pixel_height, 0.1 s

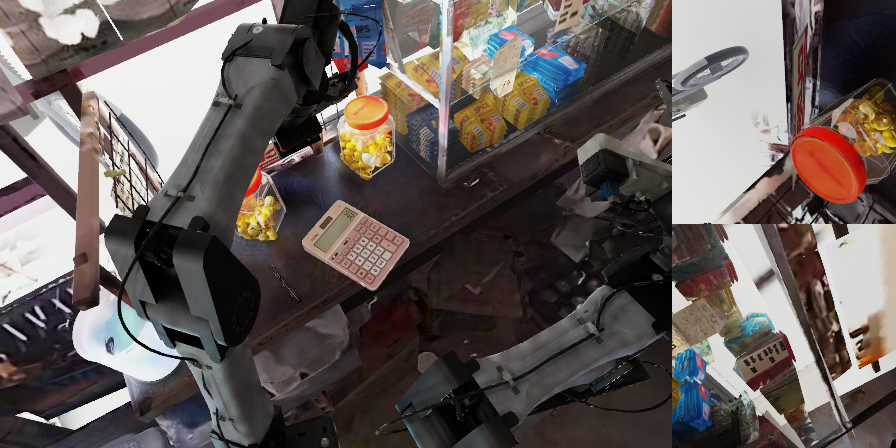R 278 397 378, -20 -15 97, 46 -89 -4, 92. L -165 454 503, -43 75 50, 36 65 -67, 68. Camera 713, -13 82 56, 99 15 0

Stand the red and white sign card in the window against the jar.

done
